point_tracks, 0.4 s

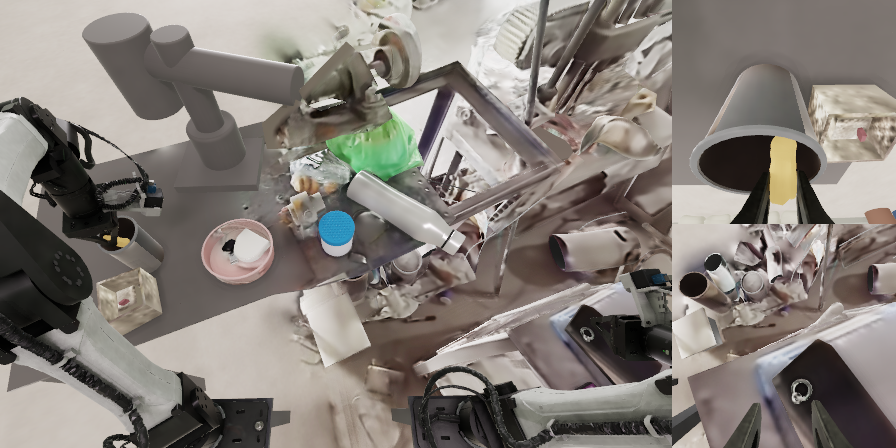R 518 187 571, 0 -1 100, 100 -3 0, 36. L -431 26 572, -12 63 77, 46 72 -52, 19. Camera 623, -1 -53 -85
0: (679.9, 349.2, 0.451)
1: (592.8, 322.8, 0.571)
2: (622.4, 322.0, 0.571)
10: (75.5, 192.7, 0.480)
11: (110.8, 245.1, 0.562)
12: (109.4, 230.0, 0.582)

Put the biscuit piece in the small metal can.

0: (679.8, 349.3, 0.451)
1: (592.8, 322.9, 0.571)
2: (622.3, 322.0, 0.571)
10: (85.7, 198.7, 0.503)
11: (117.9, 245.8, 0.589)
12: (115.8, 231.4, 0.607)
